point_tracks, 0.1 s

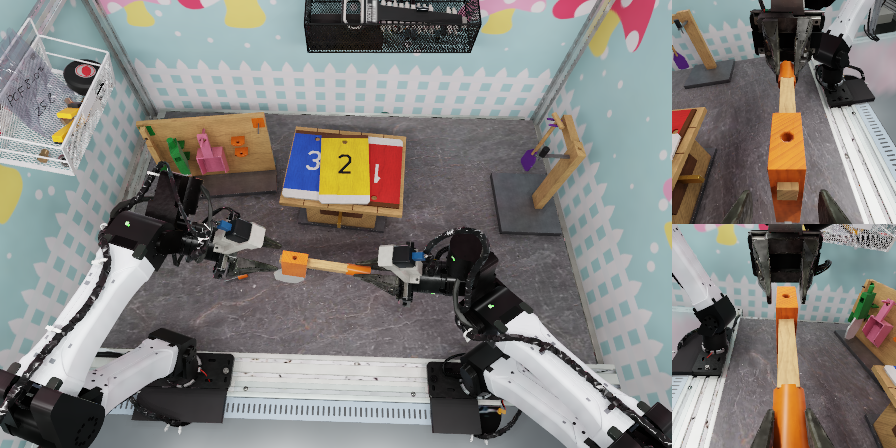R 45 83 723, -98 -6 18, 13 -92 36, 18. L -111 57 713, 92 24 30, -12 92 -38, 39. Camera 922, 0 -48 -87
0: (431.4, 276.8, 0.700)
1: (360.6, 281.5, 0.716)
2: (362.8, 260.6, 0.729)
10: (201.6, 241.0, 0.677)
11: (269.1, 273.0, 0.702)
12: (275.0, 240.9, 0.724)

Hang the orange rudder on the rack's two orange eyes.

0: (431.4, 276.8, 0.700)
1: (361.1, 276.4, 0.719)
2: (362.3, 265.5, 0.726)
10: (201.9, 241.0, 0.678)
11: (269.3, 273.3, 0.701)
12: (275.4, 240.5, 0.724)
